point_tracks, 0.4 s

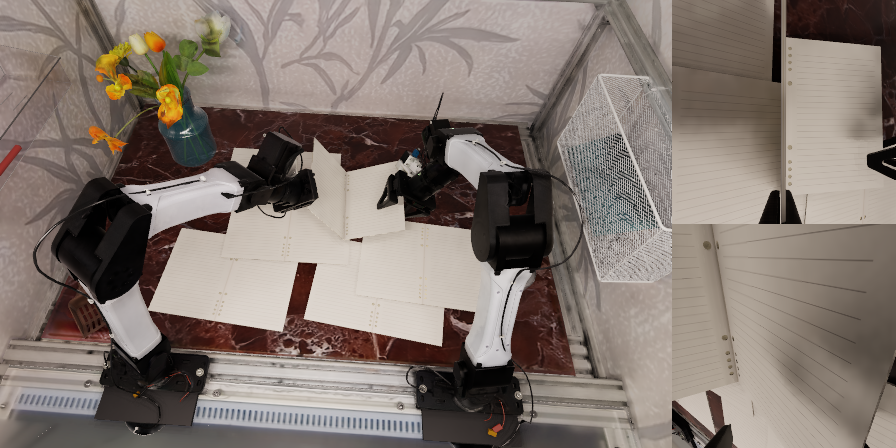R 129 -35 953, -54 46 70, 84 32 44, 63. L -50 -65 915, 49 2 87, 84 -26 -47, 2. Camera 860, 2 -53 -85
0: (428.2, 181.4, 0.869)
1: (377.7, 202.8, 0.935)
2: (405.6, 214.8, 0.972)
10: (280.9, 189.4, 0.811)
11: (317.6, 193.2, 0.910)
12: (309.5, 196.1, 0.920)

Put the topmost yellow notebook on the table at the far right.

0: (426.8, 174.2, 0.843)
1: (373.8, 194.4, 0.906)
2: (398.9, 207.2, 0.944)
10: (281.7, 194.2, 0.809)
11: (318.2, 196.0, 0.909)
12: (310.9, 198.5, 0.918)
